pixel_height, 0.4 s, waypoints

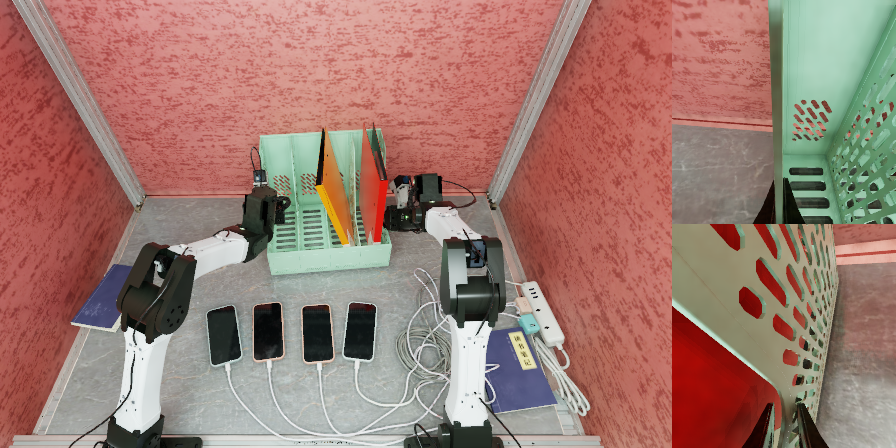R 129 817 708, -51 69 52, 86 40 31, 16. L -196 763 739, -9 36 93, 100 0 9, 2. Camera 908, -1 76 65, 100 1 0

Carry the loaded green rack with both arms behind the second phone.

R384214113506499504495 L266195162506499497498
